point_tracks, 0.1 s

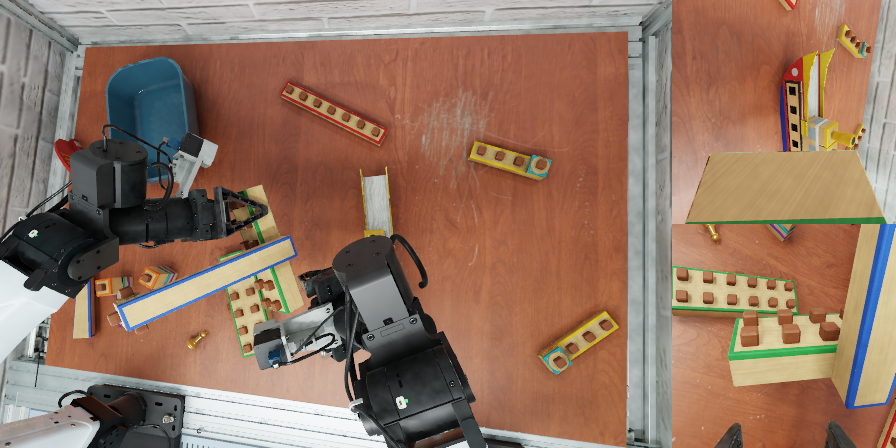R -33 95 503, -56 -8 82, -22 -94 -25, 46. L -130 -16 558, 80 -8 59, 59 -8 -81, 63. Camera 696, -17 -10 -98
0: (367.8, 320.6, 0.405)
1: (317.2, 315.9, 0.511)
2: (305.6, 271.9, 0.495)
10: (162.4, 219.3, 0.487)
11: (260.7, 210.2, 0.525)
12: (238.4, 215.8, 0.592)

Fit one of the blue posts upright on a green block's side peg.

0: (371.5, 328.1, 0.404)
1: (319.6, 324.0, 0.510)
2: (307.7, 279.3, 0.494)
10: (158.1, 219.0, 0.482)
11: (248.0, 206.4, 0.548)
12: (235.6, 215.9, 0.579)
